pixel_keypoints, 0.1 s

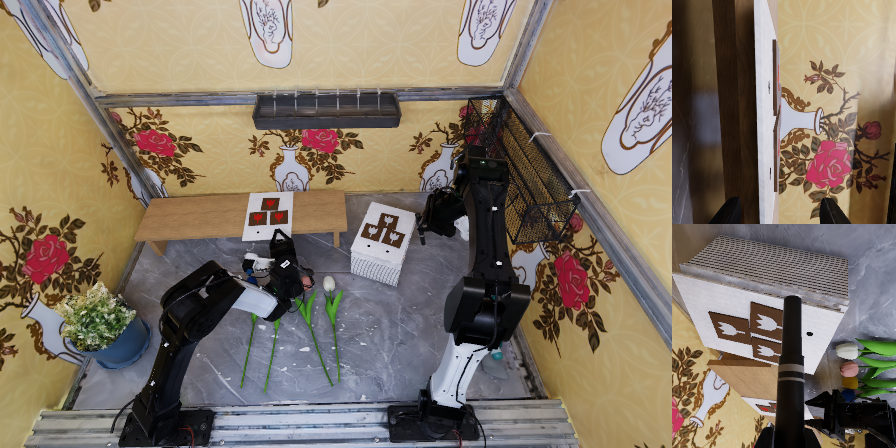R 213 3 802, -34 36 87, -28 85 -46, 15. L -168 41 967, -30 -72 63, -1 -66 -75, 45. Camera 878, -2 -64 -76

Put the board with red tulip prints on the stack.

R618472500587497496585507504 L453570508443513512445531504
